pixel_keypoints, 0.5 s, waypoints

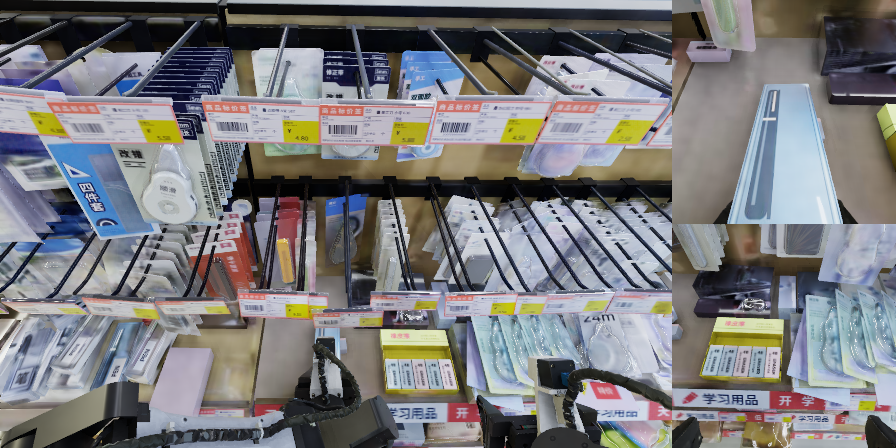R 250 249 498, -4 -20 98, 100 -3 3, 93. L -17 272 656, -2 -22 98, 100 -2 2, 51. Camera 737, 2 -72 -70

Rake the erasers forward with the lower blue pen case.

R738871500 L451844466465742459448742458
